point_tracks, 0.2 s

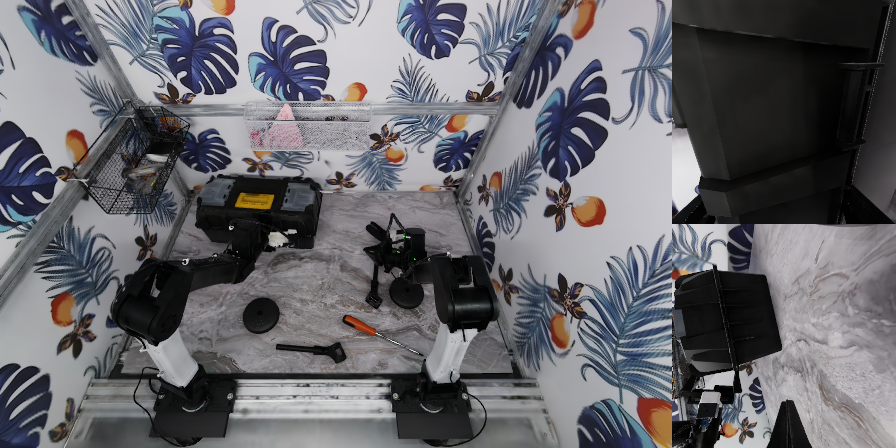R 104 87 973, -73 -16 67, 33 78 54, 0. L -215 -1 964, 16 -49 86, -5 87 50, 87. Camera 894, 0 -63 -78
0: (398.8, 258.5, 0.893)
1: (366.5, 247.9, 0.967)
2: (368.1, 252.3, 0.978)
10: (256.5, 243.5, 0.861)
11: (271.7, 237.4, 0.991)
12: (269.8, 209.4, 0.938)

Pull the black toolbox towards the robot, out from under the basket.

0: (398.7, 258.5, 0.893)
1: (366.5, 247.9, 0.967)
2: (368.1, 252.3, 0.978)
10: (255.9, 255.9, 0.831)
11: (278.3, 248.3, 0.952)
12: (280.8, 225.1, 0.906)
